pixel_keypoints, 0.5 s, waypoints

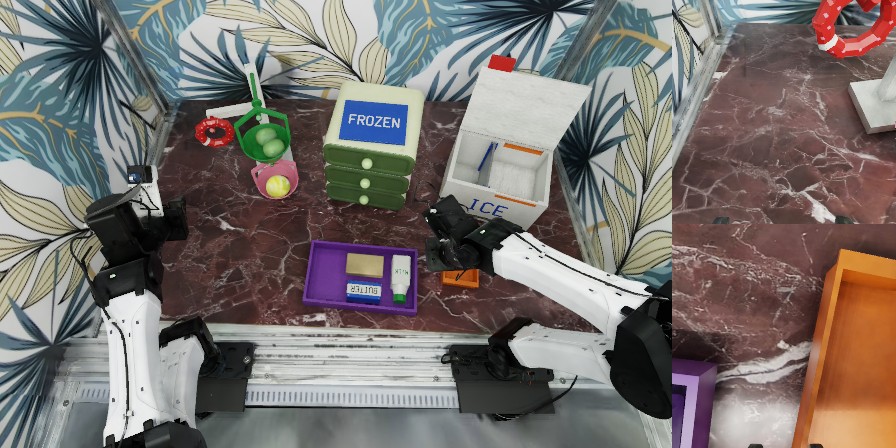R 236 71 834, 3 14 99, 100 -5 -3, 19. L -333 -41 754, -6 -53 84, 100 -6 3, 44. Camera 844, -2 -48 -88

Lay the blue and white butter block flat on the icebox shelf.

R602548454573574447588554464 L313520500352468500317471500
